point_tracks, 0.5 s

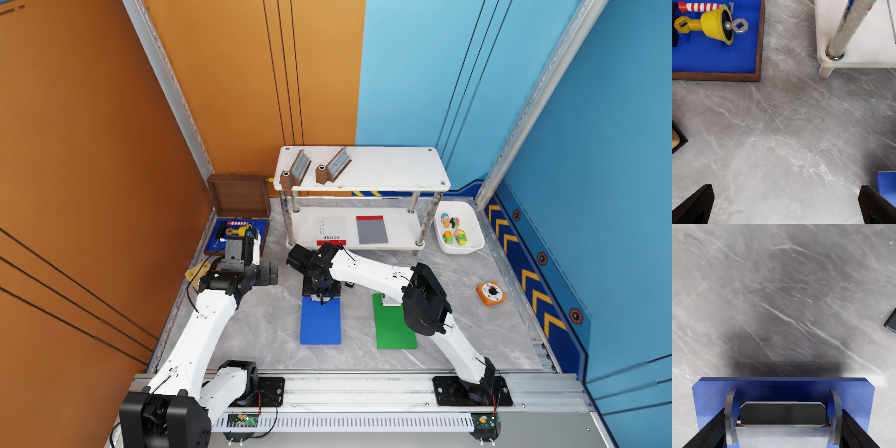R -46 217 878, -6 50 86, 100 3 5, 68. L -228 133 809, -2 3 100, 100 2 2, 94. Camera 863, 1 -65 -76
0: (322.1, 279.8, 0.774)
1: (307.6, 291.8, 0.876)
2: (335.3, 292.3, 0.880)
10: (245.7, 275.8, 0.689)
11: (278.0, 269.6, 0.810)
12: (238.9, 269.0, 0.808)

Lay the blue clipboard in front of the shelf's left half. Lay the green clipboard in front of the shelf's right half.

0: (322.0, 285.4, 0.798)
1: (311.7, 295.8, 0.902)
2: (334.6, 296.0, 0.903)
10: (245.0, 276.0, 0.687)
11: (277.9, 269.0, 0.808)
12: (238.5, 268.5, 0.807)
